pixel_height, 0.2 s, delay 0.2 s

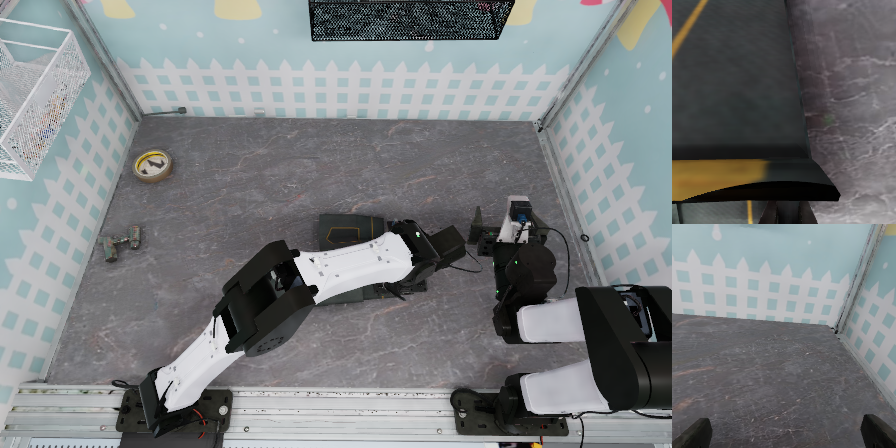R 351 654 402, 15 12 98, 98 -16 -13, 94. L 132 764 291, 0 98 21, 100 -1 5, 11. Camera 781, 1 87 50, 100 -1 0

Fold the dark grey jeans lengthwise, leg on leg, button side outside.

L396277050500498490489
